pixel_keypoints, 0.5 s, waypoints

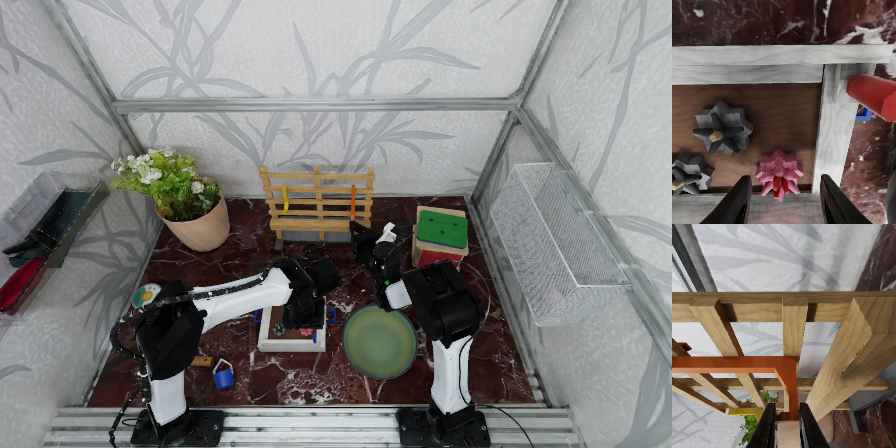R 50 8 946, -41 -70 58, 2 63 78, 14. L -76 266 861, 4 62 78, 100 -2 -3, 47. Camera 898, -1 -63 -78

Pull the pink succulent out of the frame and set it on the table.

R538547481517498491517505479 L466625512484655509456655508
